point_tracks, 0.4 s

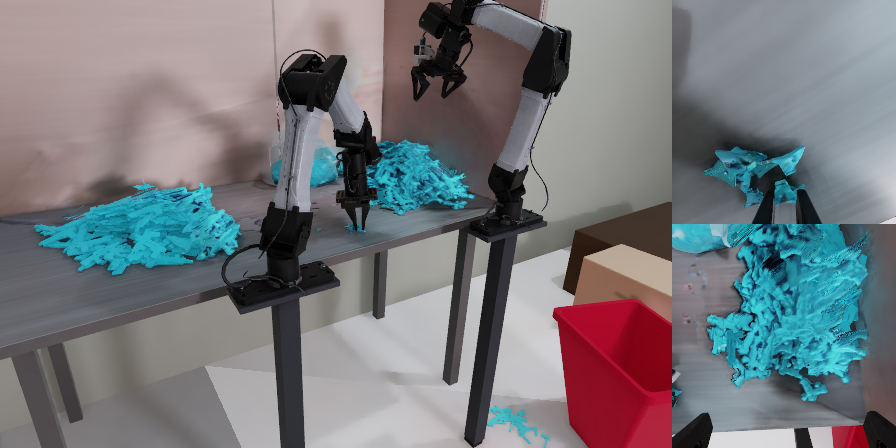R 260 -353 1302, -21 67 71, 88 -19 44, 95. L 60 4 1220, 10 92 38, 99 -7 -8, 15. Camera 505, 0 -92 -40
0: (447.4, 54.6, 1.217)
1: (413.9, 96.5, 1.277)
2: (447.1, 93.6, 1.327)
10: (355.7, 180.7, 1.174)
11: (366.3, 224.9, 1.218)
12: (352.8, 225.9, 1.221)

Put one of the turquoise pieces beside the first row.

10: (355.6, 172.8, 1.165)
11: (367.1, 216.3, 1.215)
12: (354.4, 217.5, 1.219)
